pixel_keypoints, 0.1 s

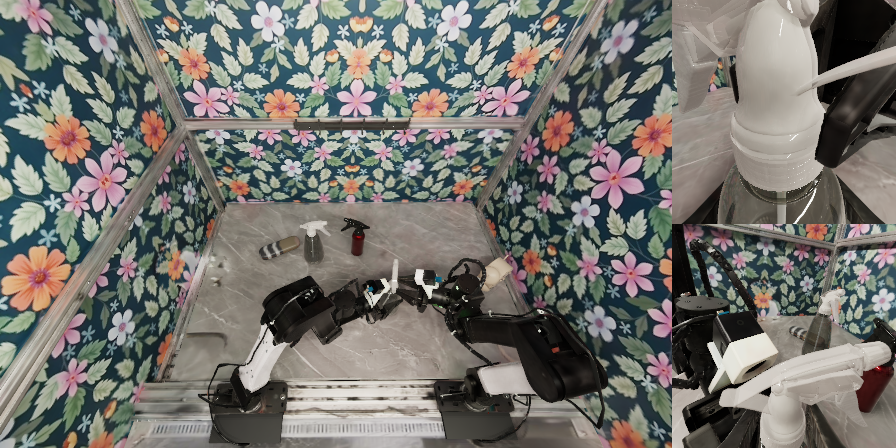R 175 176 793, -95 -22 24, 32 -79 52, 30. L 178 213 853, 91 -30 27, 40 72 -56, 64. Camera 903, 0 -64 -77

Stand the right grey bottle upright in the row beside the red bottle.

R600615513557604525561587519 L524627496563616507549587499
